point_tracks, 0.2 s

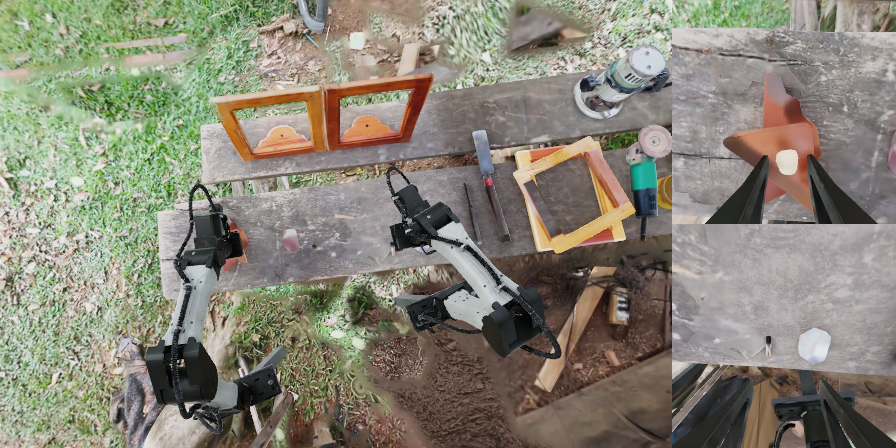R 201 38 997, 0 18 98, 98 -19 4, 68. L -307 50 1047, -6 -13 99, 99 -16 4, 39. Camera 1093, 0 -18 -98
0: (419.5, 230.8, 0.879)
1: (393.9, 241.2, 0.996)
2: (425.1, 234.9, 0.999)
10: (218.3, 250.0, 0.928)
11: (239.4, 239.8, 1.048)
12: (219.0, 243.2, 1.046)

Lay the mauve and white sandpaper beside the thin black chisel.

0: (389.3, 231.2, 0.888)
1: (366.7, 238.9, 1.006)
2: (398.4, 234.0, 1.009)
10: (214.2, 251.4, 0.900)
11: (236.3, 240.5, 1.019)
12: (215.2, 244.2, 1.017)
